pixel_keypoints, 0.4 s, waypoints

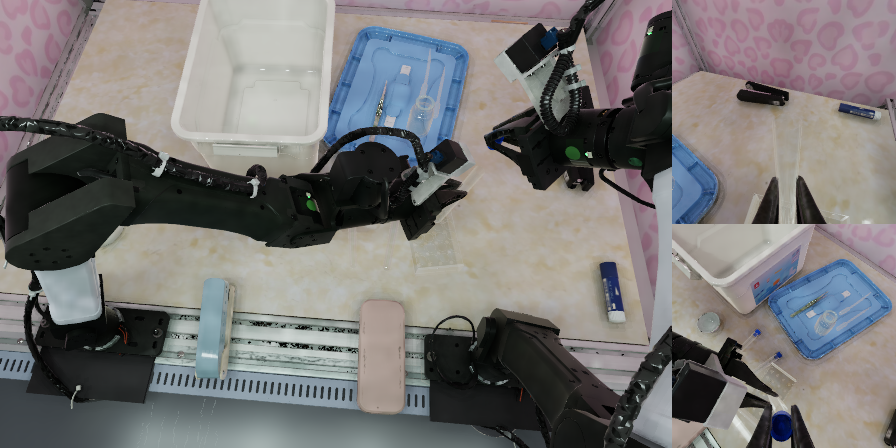R 195 -105 516, -47 -19 86, 75 -60 28, 14. L 173 -47 623, 91 -15 38, 30 87 -39, 13. Camera 704, 0 -41 -91

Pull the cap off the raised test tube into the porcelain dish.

R764390542662391538672378530 L548471507625458497620441489
